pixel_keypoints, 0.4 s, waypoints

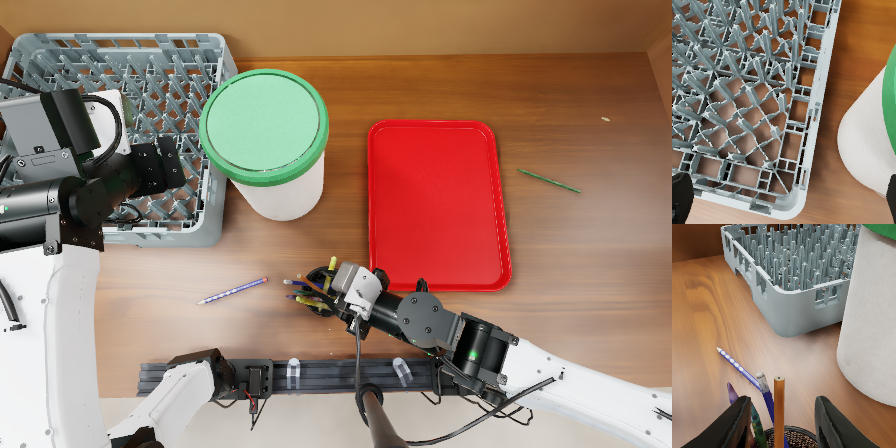R -19 95 582, -85 -30 42, 44 -85 28, 33. L -288 -93 543, -14 -36 92, 98 -20 7, 94. Camera 785, 0 -31 -95

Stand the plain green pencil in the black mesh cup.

R577644471497619470513570475 L272437500348395500267417499
